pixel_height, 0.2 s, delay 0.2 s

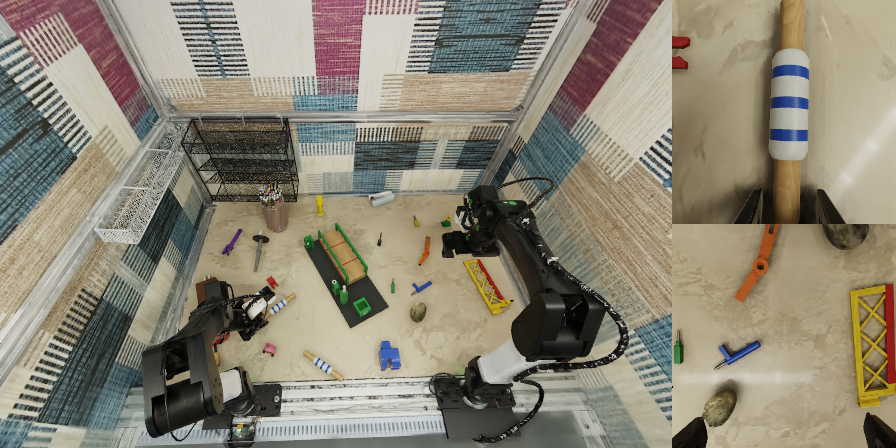R 362 700 449, 0 98 20, 100 0 3, 94. L -235 873 321, 40 85 34, 66 -1 -75, 33. Camera 889, 0 78 63, 100 0 0

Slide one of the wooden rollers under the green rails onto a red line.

R461254189 L262319024498500499467
